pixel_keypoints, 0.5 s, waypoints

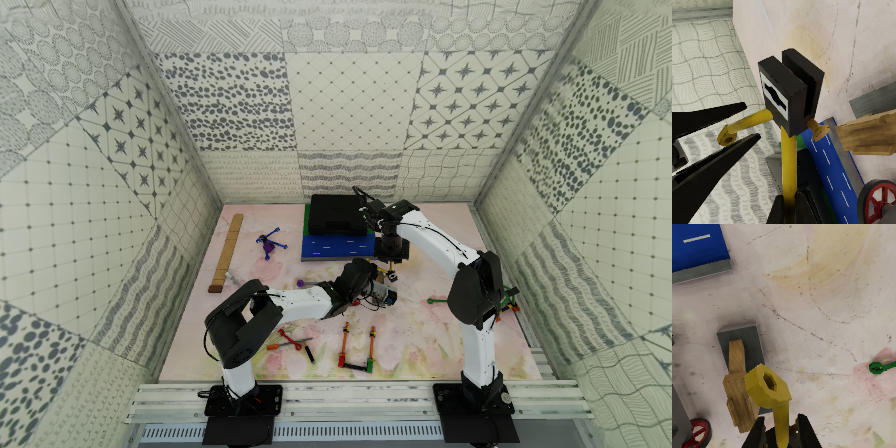R 178 118 859, 16 56 81, 97 6 -23, 18. L 120 139 854, 52 -26 81, -35 81 48, 7. Camera 877, -1 -64 -77

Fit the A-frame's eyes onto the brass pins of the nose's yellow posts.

R555527502550554500559555502 L520589500536568498538562503
